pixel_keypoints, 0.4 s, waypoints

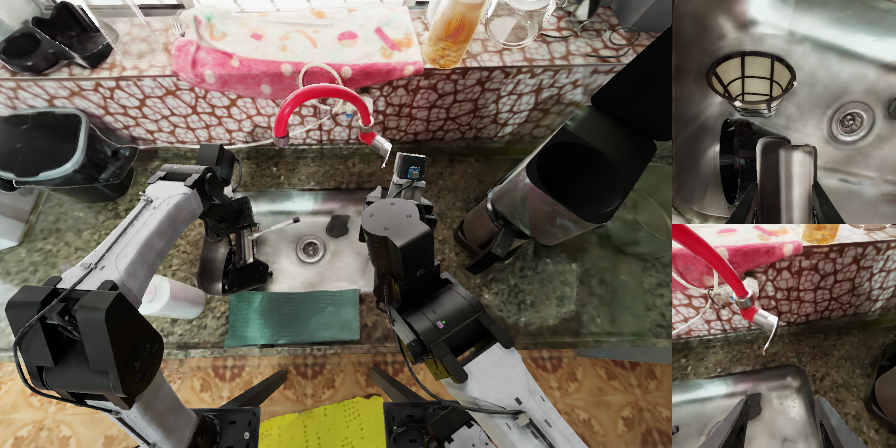R 98 -49 449, 13 -67 73, 99 13 -6, 50. L -233 6 657, 0 29 96, 96 -28 9, 37. Camera 679, 1 -39 -92

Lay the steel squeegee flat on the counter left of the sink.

R487558634471502642514509651 L308464381344484406339495406
